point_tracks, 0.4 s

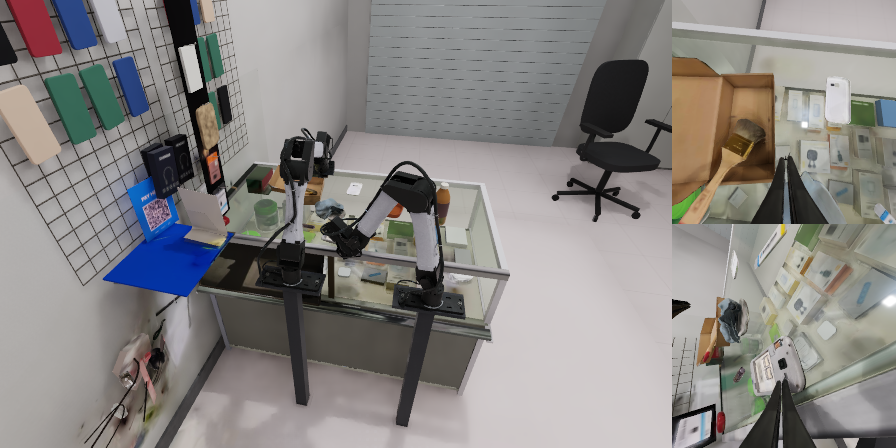R 31 70 1322, -6 0 100, 41 91 2, 0. L -52 -211 1534, 8 28 96, 99 5 -10, 2. Camera 845, 0 -81 -58
0: (346.8, 244.1, 1.202)
1: (343.0, 239.9, 1.322)
2: (345.1, 244.7, 1.322)
10: (320.9, 164.1, 1.419)
11: (326.7, 176.2, 1.533)
12: (321.8, 176.0, 1.535)

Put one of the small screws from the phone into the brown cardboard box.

0: (347.3, 245.1, 1.204)
1: (343.4, 241.5, 1.324)
2: (345.7, 246.2, 1.324)
10: (314.7, 160.4, 1.485)
11: (319.3, 171.9, 1.600)
12: (315.0, 171.8, 1.601)
